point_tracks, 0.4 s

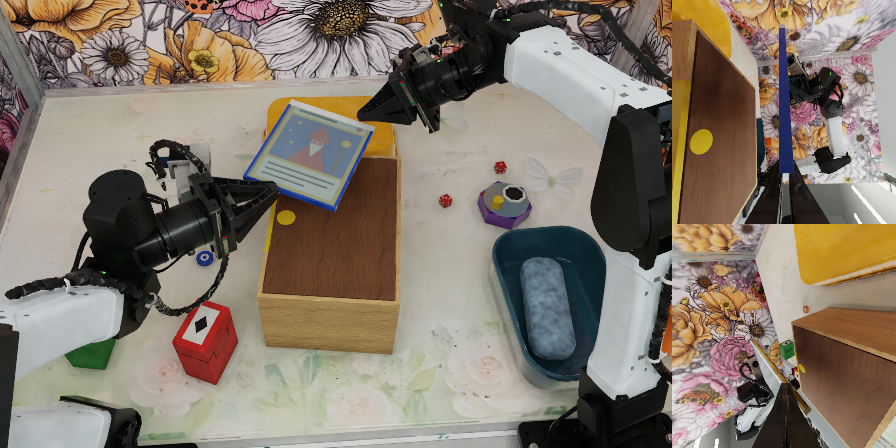R 41 -152 852, -85 29 44, 51 67 54, 0. L -84 -40 774, 85 -40 34, 7 -56 -82, 7. Camera 813, 0 -61 -79
0: (446.8, 79.1, 0.799)
1: (362.1, 107.6, 0.846)
2: (369.1, 118.8, 0.857)
10: (178.2, 230.5, 0.733)
11: (268.2, 185.3, 0.763)
12: (268.7, 198.6, 0.785)

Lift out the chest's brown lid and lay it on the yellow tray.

0: (484.1, 102.7, 0.773)
1: (393.5, 121.4, 0.823)
2: (399.6, 132.4, 0.836)
10: (178.0, 223.8, 0.726)
11: (259.2, 176.4, 0.782)
12: (255.2, 184.0, 0.799)
